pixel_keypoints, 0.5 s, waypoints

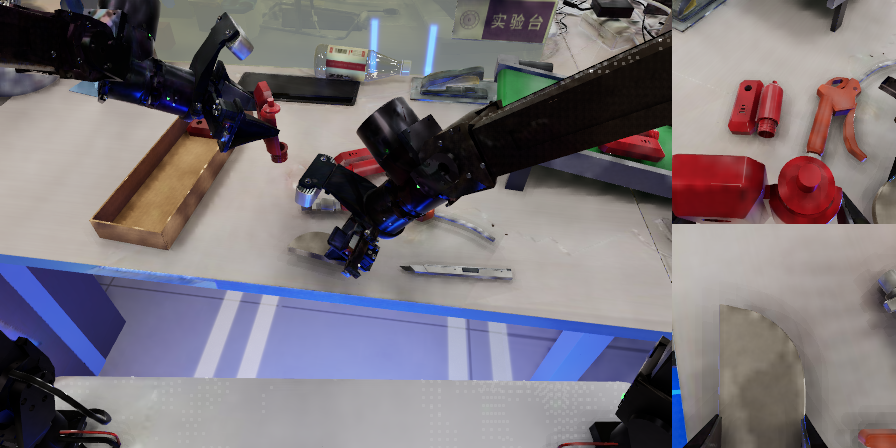R 5 30 597, -53 42 73, 36 -67 65, 39. L -96 -143 592, 80 12 58, 37 67 -64, 68. Camera 491, -2 -69 -73

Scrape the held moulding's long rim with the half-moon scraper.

R557493531502555552507539509 L336299500433353523424326479
